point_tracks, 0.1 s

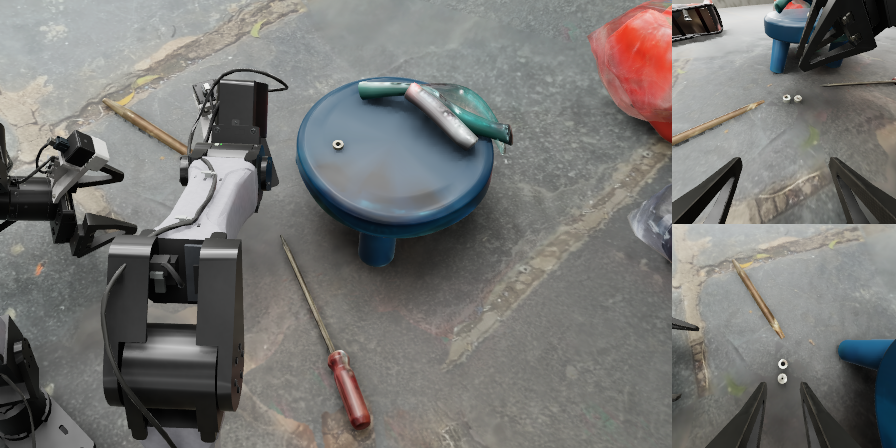R -145 -70 974, -22 -7 97, 93 -31 19, 36. L -295 -30 995, 83 1 55, 34 77 -54, 92. Camera 856, 0 -57 -82
0: (235.8, 172.4, 0.857)
1: (207.6, 178.2, 0.969)
2: (247.7, 165.7, 0.979)
10: (26.4, 199.1, 0.929)
11: (128.0, 233.8, 0.965)
12: (113.0, 171.9, 1.025)

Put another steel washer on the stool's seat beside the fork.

0: (238.0, 177.0, 0.875)
1: (209.2, 175.8, 0.986)
2: (248.8, 163.5, 0.996)
10: (26.5, 199.1, 0.928)
11: (128.1, 233.8, 0.964)
12: (113.1, 171.8, 1.024)
